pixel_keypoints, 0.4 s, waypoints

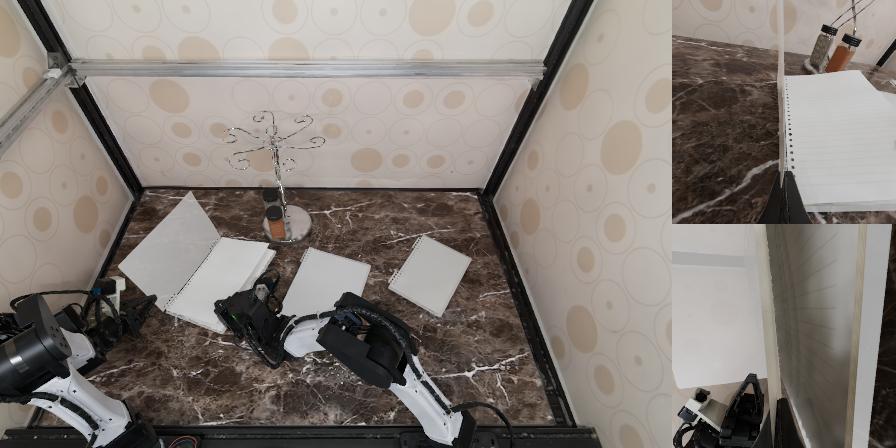R -282 195 905, -74 -19 65, 31 76 57, 2. L -453 186 911, 48 -47 74, 87 15 -47, 2. Camera 886, 1 -64 -77

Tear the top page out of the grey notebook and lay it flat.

R435656477402627481404632476 L265658501313609503309606499
